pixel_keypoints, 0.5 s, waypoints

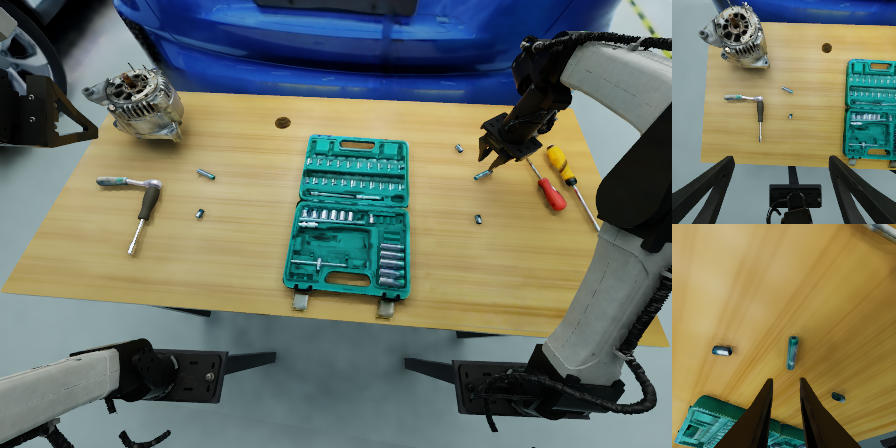R 344 -140 604, -2 42 91, 51 79 -35, 28. L -346 -114 320, 4 -6 100, 100 3 -4, 94. Camera 548, -1 -42 -91

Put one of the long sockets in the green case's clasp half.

R689344490647392496663418490 L094288500261360499167358500
